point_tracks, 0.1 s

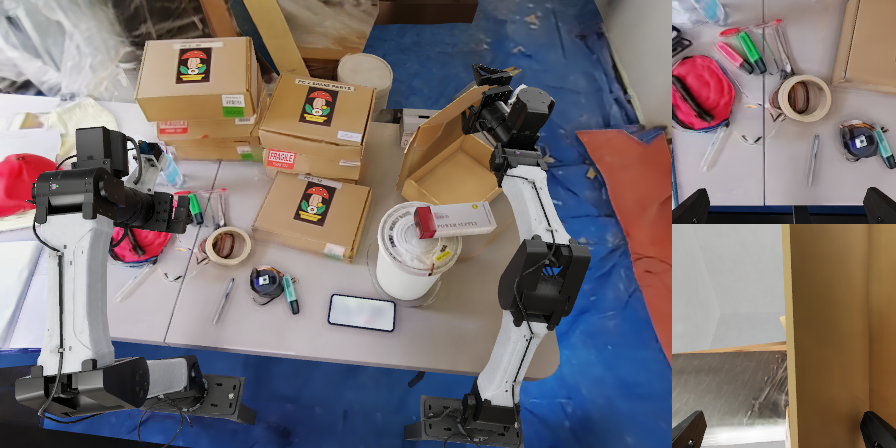R 301 -304 862, -29 -79 54, 0 56 83, 95. L -327 -16 730, 1 10 100, 99 10 -2, 95. Camera 916, 2 -51 -86
0: (499.3, 122.5, 0.797)
1: (479.1, 64.4, 0.814)
2: (464.2, 108.5, 0.909)
10: (127.8, 206.1, 0.610)
11: (192.7, 218.4, 0.728)
12: (132.9, 212.2, 0.731)

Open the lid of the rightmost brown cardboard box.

0: (499.6, 118.2, 0.790)
1: (482.1, 58.0, 0.803)
2: (465.9, 102.2, 0.900)
